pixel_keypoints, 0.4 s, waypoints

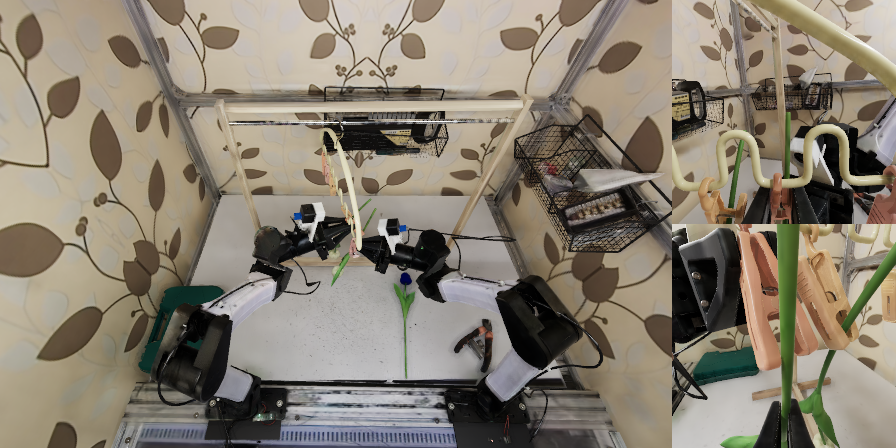R 54 52 790, -97 -23 9, 24 -73 65, 4. L 30 1 711, 94 -35 -2, 28 79 -55, 15. Camera 900, 0 -63 -77

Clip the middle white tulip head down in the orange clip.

R565545500519531504519525498 L465527500515508502511494497
